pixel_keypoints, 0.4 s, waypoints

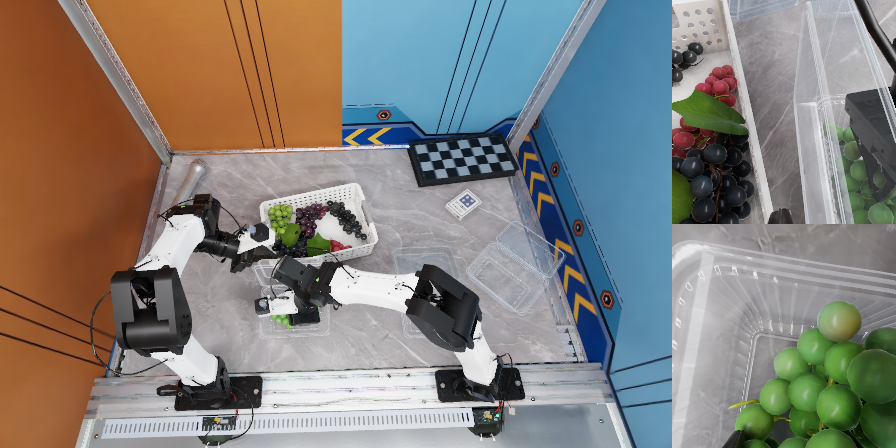R -111 230 948, -42 51 75, -20 -86 48, 43. L -155 80 915, 83 28 48, 0 86 -51, 0. Camera 976, -1 -50 -86

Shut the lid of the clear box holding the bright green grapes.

R473609495457658492454613499 L390530500
